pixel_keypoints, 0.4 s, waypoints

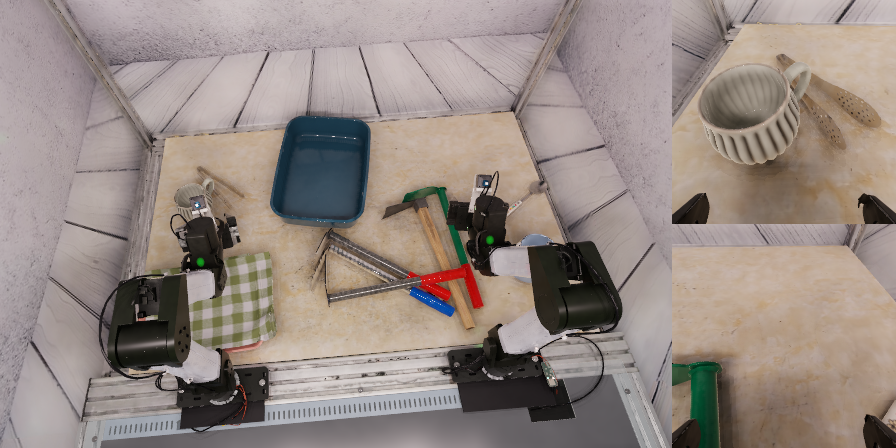R 355 -56 1031, 15 -54 83, 99 5 -15, 93. L -325 -5 1015, -29 -51 81, 95 -22 20, 93. Camera 960, -2 -48 -88

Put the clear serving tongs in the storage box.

L381521505392494513366512521
